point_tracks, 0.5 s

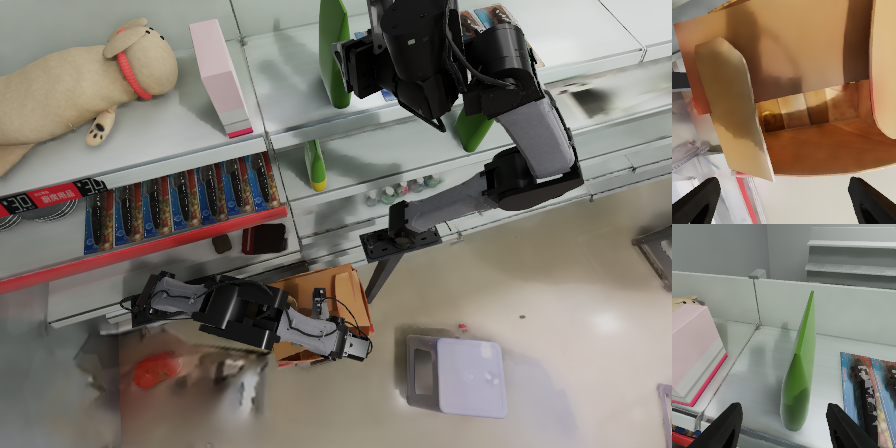R 29 -273 475, -49 -66 58, 86 -47 20, 61. L -61 298 899, -22 18 96, 98 4 21, 92. Camera 816, 0 -39 -92
0: (403.9, 73.3, 0.406)
1: (332.3, 52.7, 0.467)
2: (377.8, 33.7, 0.483)
10: (321.8, 334.8, 0.784)
11: (333.7, 327.6, 0.911)
12: (294.9, 328.7, 0.888)

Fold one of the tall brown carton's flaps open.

0: (401.3, 73.5, 0.406)
1: (330.7, 53.5, 0.469)
2: (375.7, 34.3, 0.483)
10: (319.8, 334.9, 0.788)
11: (329.8, 326.6, 0.917)
12: (291.3, 328.1, 0.888)
